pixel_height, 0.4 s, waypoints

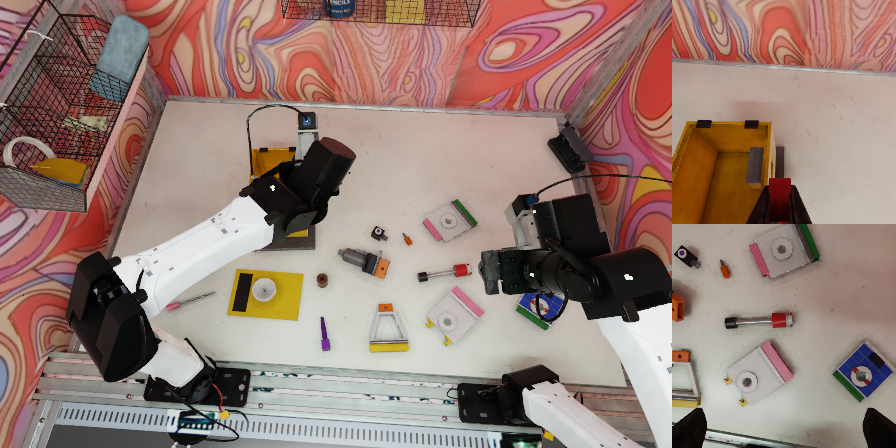R 292 635 265, -5 90 44, 99 0 11, 91. L -51 615 473, -5 51 86, 100 1 5, 12. Camera 853, 0 88 48, 100 0 0

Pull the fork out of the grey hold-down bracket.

R509267217 L224112319497457476495
